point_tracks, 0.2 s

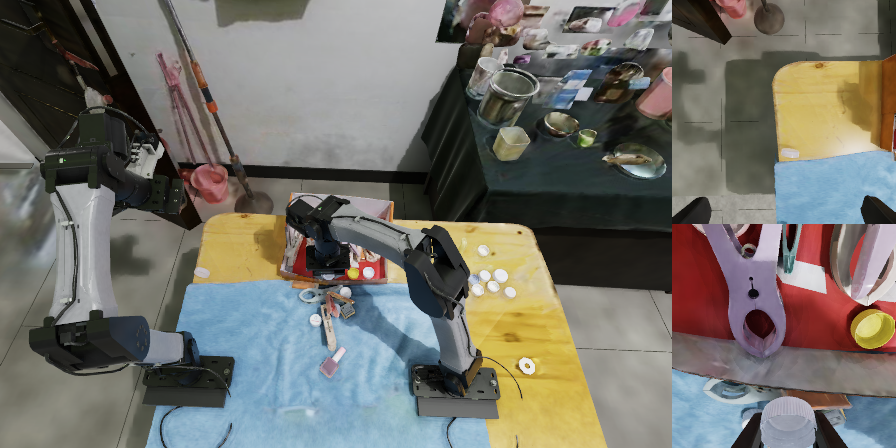R -19 127 922, 0 58 81, 100 -4 3, 30. L -365 -50 756, 1 12 99, 100 6 -2, 92. Camera 923, 3 -55 -83
0: (327.8, 249.3, 0.824)
1: (318.8, 274.6, 0.921)
2: (338.6, 273.7, 0.922)
10: (126.9, 187.4, 0.637)
11: (187.2, 201.3, 0.755)
12: (133.8, 198.4, 0.757)

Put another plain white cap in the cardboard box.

0: (336.1, 241.2, 0.845)
1: (326.8, 266.0, 0.943)
2: (343.7, 265.3, 0.945)
10: (126.8, 187.4, 0.636)
11: (187.2, 201.3, 0.755)
12: (133.9, 198.4, 0.757)
